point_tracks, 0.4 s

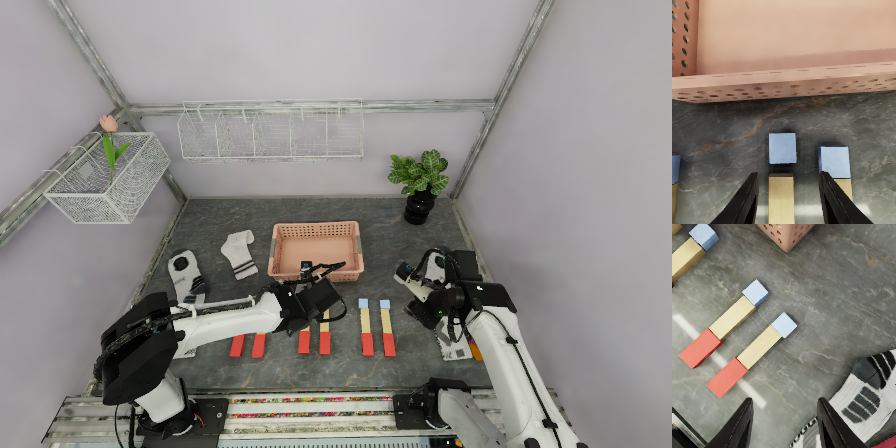R 200 210 677, -32 32 89, 70 -56 45, 48. L -82 220 764, -1 8 100, 100 3 1, 45. Camera 790, 0 -64 -77
0: (445.3, 302.9, 0.570)
1: (405.6, 314.3, 0.662)
2: (420.4, 296.2, 0.692)
10: (303.3, 308.9, 0.645)
11: (319.0, 299.3, 0.765)
12: (296.8, 298.6, 0.764)

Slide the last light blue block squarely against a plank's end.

0: (445.3, 302.9, 0.570)
1: (405.7, 314.3, 0.662)
2: (420.4, 296.2, 0.692)
10: (302.9, 295.4, 0.650)
11: (320.3, 293.7, 0.766)
12: (296.6, 293.7, 0.767)
